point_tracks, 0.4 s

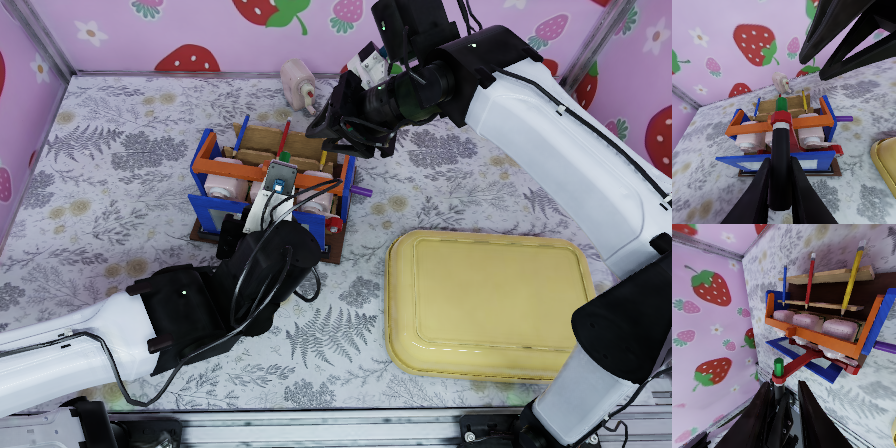R -18 -120 566, -71 15 69, 68 41 61, 27. L -88 -22 567, 2 -62 79, 95 25 17, 18. Camera 696, 3 -47 -88
0: (393.5, 105.2, 0.483)
1: (310.5, 126.7, 0.552)
2: (334.7, 145.2, 0.580)
10: (256.7, 269.3, 0.472)
11: (285.3, 211.3, 0.570)
12: (258.4, 204.1, 0.564)

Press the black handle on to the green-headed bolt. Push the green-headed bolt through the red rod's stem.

0: (393.5, 105.2, 0.483)
1: (310.5, 126.7, 0.551)
2: (334.7, 145.2, 0.580)
10: (256.3, 272.4, 0.477)
11: (277.5, 214.1, 0.575)
12: (263.4, 210.1, 0.571)
